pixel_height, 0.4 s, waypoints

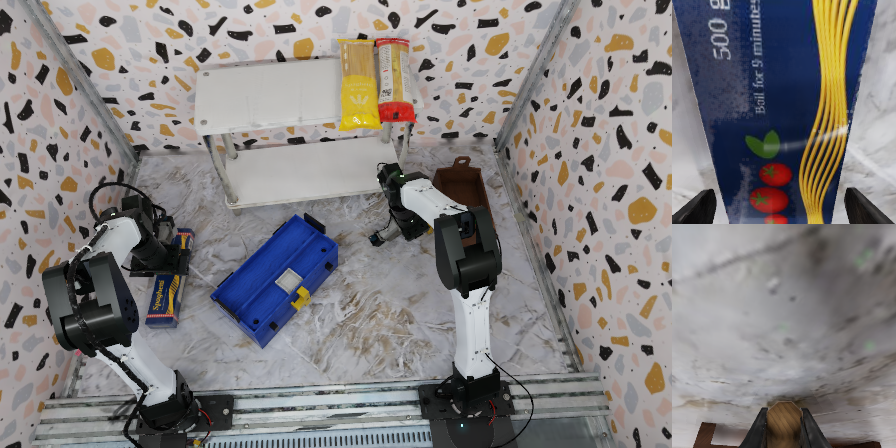R 213 933 562, 33 93 13, -40 1 92, 20. L -420 915 430, 0 100 5, 100 0 3, 85. Camera 949, 0 85 53, 100 0 0

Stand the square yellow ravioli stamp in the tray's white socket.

R399226115514520547480 L169272034500500500501
